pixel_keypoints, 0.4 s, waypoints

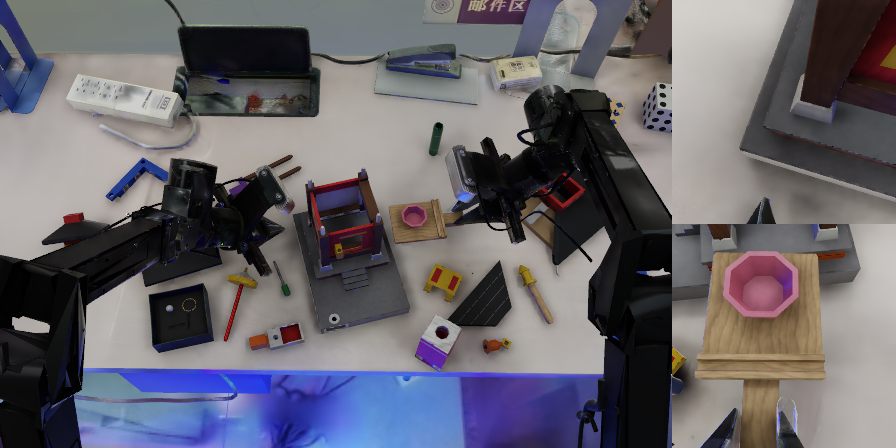R 183 -15 913, -64 46 62, -14 -86 50, 17. L -90 9 956, 63 2 77, 49 76 -42, 0. Camera 862, -1 -48 -88

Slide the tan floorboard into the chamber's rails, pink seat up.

R691423500625494504621476496 L385504503448515503442500503
